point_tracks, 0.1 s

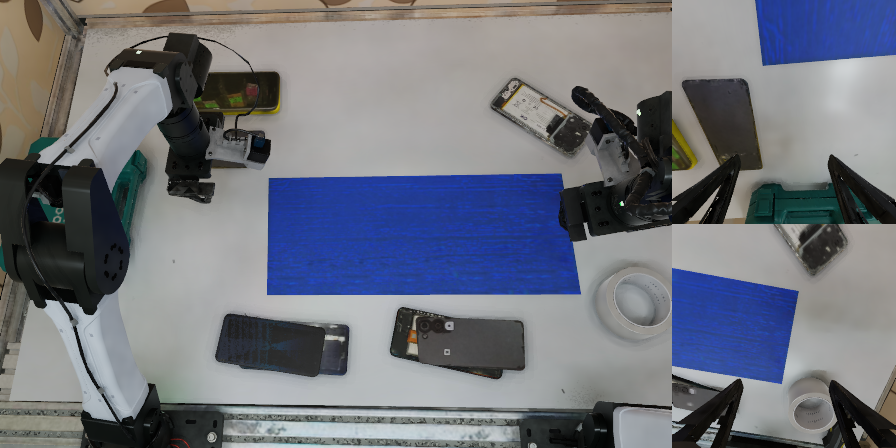R 360 -14 765, 2 13 99, 99 -17 0, 92. L -206 -82 892, 5 40 91, -4 91 -40, 93. Camera 847, -6 -37 -93
0: (643.9, 199.0, 0.646)
1: (558.0, 220.9, 0.765)
2: (638.0, 207.1, 0.765)
10: (185.0, 131.2, 0.782)
11: (202.7, 204.4, 0.869)
12: (212.3, 142.6, 0.915)

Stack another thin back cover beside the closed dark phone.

0: (643.9, 198.9, 0.646)
1: (557.5, 220.9, 0.765)
2: (638.4, 207.0, 0.765)
10: (184.8, 168.0, 0.738)
11: (204.2, 237.9, 0.830)
12: (214.9, 169.9, 0.869)
